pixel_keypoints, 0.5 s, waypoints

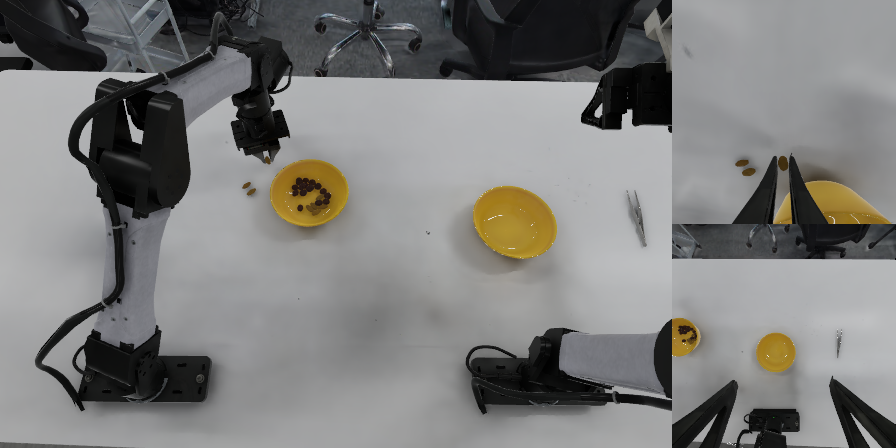R 364 -134 510, 0 -1 100, 100 1 0, 92. L -142 -138 841, 1 46 89, 95 -28 13, 10. Camera 715, -1 -46 -89

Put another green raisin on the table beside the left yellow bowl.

R869293500743339500836341500 L422348529438404524426409525
